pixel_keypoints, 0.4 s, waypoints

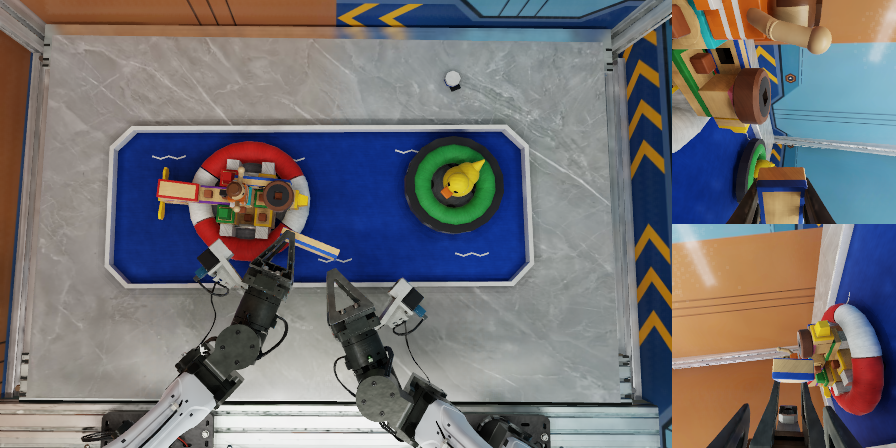R -3 86 699, -39 -90 18, -6 22 97, 50. L -77 27 712, 37 -90 23, 7 -22 -97, 30. Camera 860, 1 -10 -100

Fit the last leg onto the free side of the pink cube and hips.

R527690501497578504494584498 L420632498450524518450527477
